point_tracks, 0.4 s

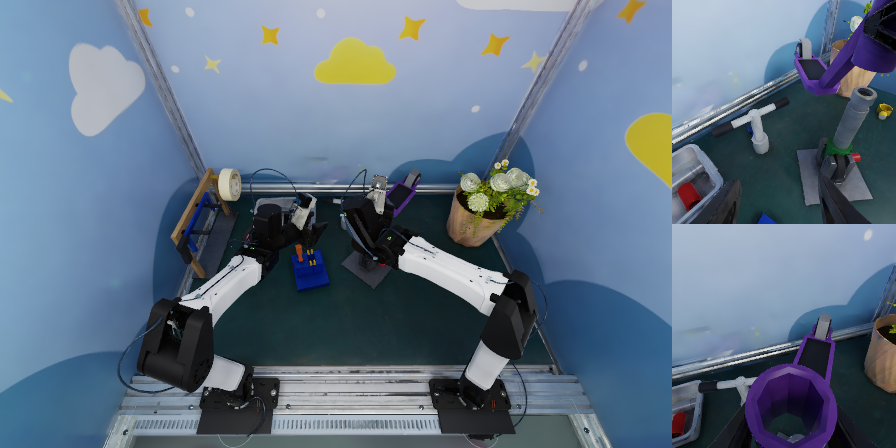R 113 -65 771, 27 -58 77, 96 25 -14, 46. L -54 -12 822, 66 -35 66, 73 52 -45, 57. Camera 870, 0 -65 -76
0: (369.1, 225.7, 0.678)
1: (365.1, 197.6, 0.776)
2: (388.5, 203.3, 0.766)
10: (286.1, 235.4, 0.742)
11: (327.1, 226.7, 0.804)
12: (308.8, 213.3, 0.839)

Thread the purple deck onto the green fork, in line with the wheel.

0: (368.2, 230.0, 0.692)
1: (375.0, 204.7, 0.785)
2: (382.0, 206.3, 0.781)
10: (286.1, 235.4, 0.742)
11: (327.3, 226.9, 0.804)
12: (308.8, 213.3, 0.839)
